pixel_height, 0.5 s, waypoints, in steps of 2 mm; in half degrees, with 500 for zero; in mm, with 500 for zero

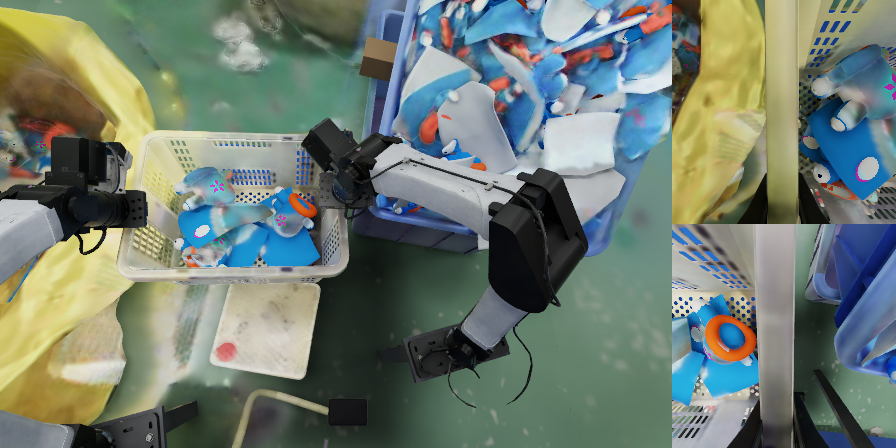R 91 662 329, 1 96 27, 100 -2 3, 21. L -315 671 283, 0 92 40, 100 -2 4, 20. Camera 1304, 11 92 37, 99 -12 0

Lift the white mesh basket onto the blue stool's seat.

R335132320502482501479 L148156320502485503480
